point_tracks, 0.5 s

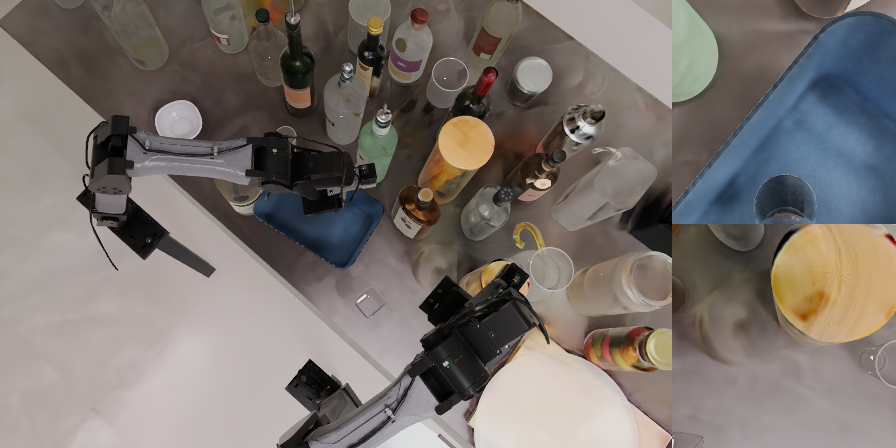R 217 137 902, 29 -15 94, 75 64 -13, 92. L -1 -58 1108, 41 14 90, 15 96 -22, 43. Camera 1218, 1 -22 -98
0: (465.5, 334.5, 0.789)
1: (443.9, 286.2, 0.910)
2: (498.7, 332.5, 0.895)
10: (307.9, 181.6, 1.000)
11: (337.9, 209.7, 1.101)
12: (333.3, 179.4, 1.115)

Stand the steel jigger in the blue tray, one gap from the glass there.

0: (465.4, 334.6, 0.789)
1: (443.9, 286.2, 0.910)
2: (498.7, 332.5, 0.895)
10: (312.3, 186.9, 1.038)
11: (339.8, 212.2, 1.141)
12: (335.6, 184.9, 1.153)
